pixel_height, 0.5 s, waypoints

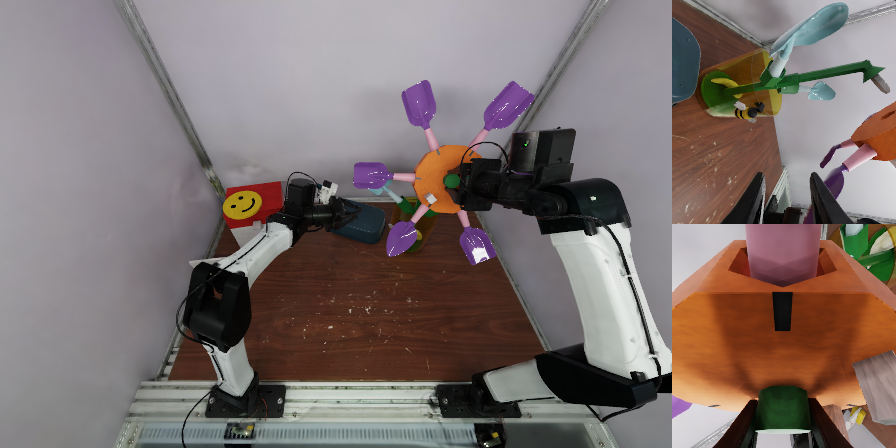R 268 366 434, -27 53 80, -5 82 -56, 32. L 55 536 489, 93 26 28, 30 -94 -14, 36. Camera 800, -1 77 64, 100 1 0

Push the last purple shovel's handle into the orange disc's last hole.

R448171442509499504468 L362211282500510492501
